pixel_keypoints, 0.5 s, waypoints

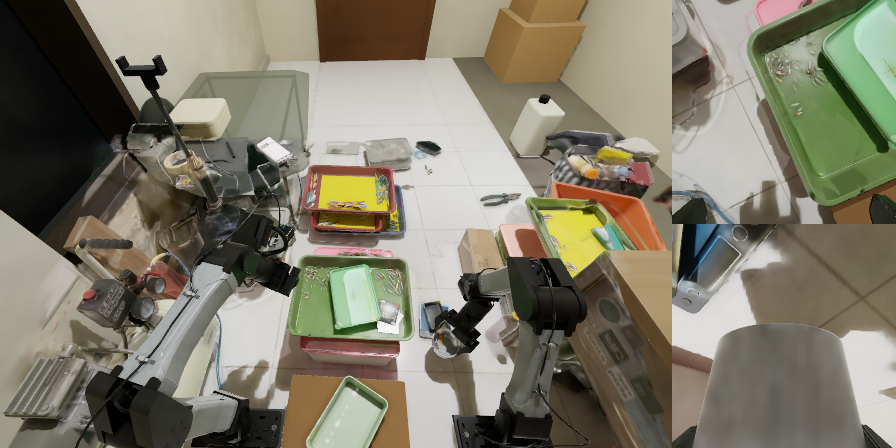R 345 368 891, -34 81 48, 61 58 -54, 81. L -143 131 734, 22 30 93, 89 32 -32, 91. Camera 1041, -3 -65 -76

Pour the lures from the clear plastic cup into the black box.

R625603511599621530625647546 L423565500464589498426563502
